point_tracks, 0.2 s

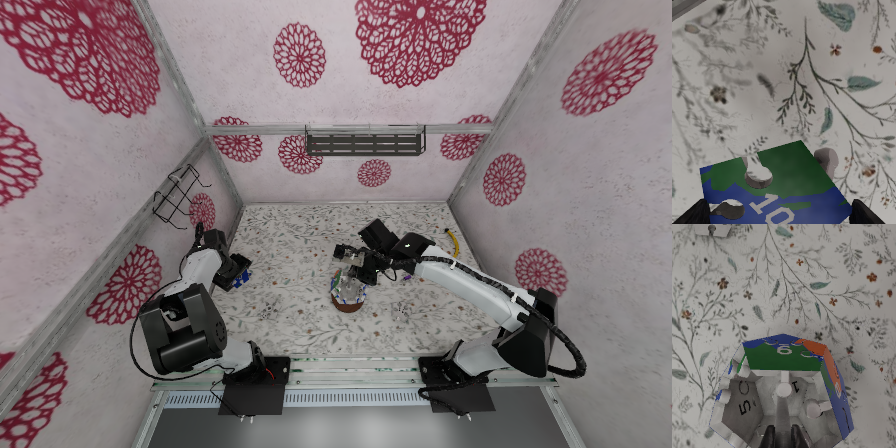R 50 158 651, -53 45 72, 21 -75 62, 10. L -366 196 770, -7 47 88, 50 -75 44, 76. Camera 799, 0 -64 -77
0: (377.0, 261.7, 0.565)
1: (350.9, 277.8, 0.642)
2: (352.4, 269.5, 0.661)
10: (226.1, 266.9, 0.664)
11: (247.7, 265.3, 0.791)
12: (229.6, 287.2, 0.749)

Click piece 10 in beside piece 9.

0: (376.9, 265.1, 0.574)
1: (353.7, 281.2, 0.654)
2: (354.7, 275.6, 0.667)
10: (229.6, 272.6, 0.632)
11: (243.5, 278.7, 0.745)
12: (231.0, 291.1, 0.714)
